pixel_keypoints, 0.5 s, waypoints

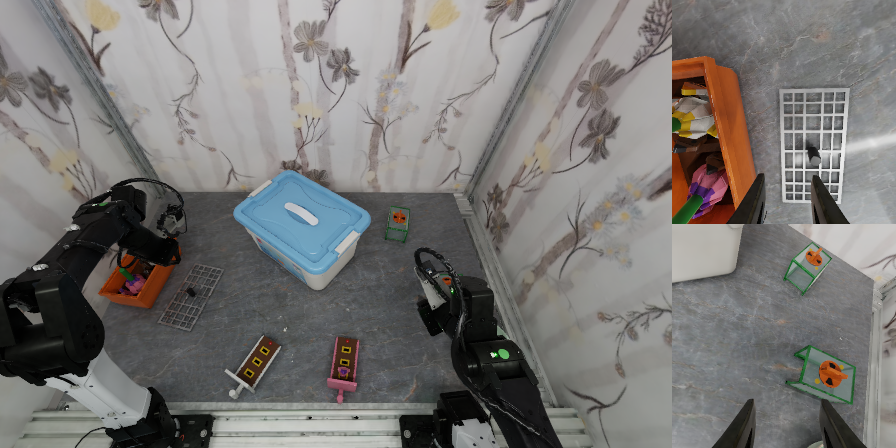R 220 164 685, -6 -18 98, 88 -47 -3, 45. L -441 92 793, 3 43 90, 96 23 -14, 33. Camera 803, 1 -63 -77

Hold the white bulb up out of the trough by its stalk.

R618645500583614500606597500 L273489493319526486302514500
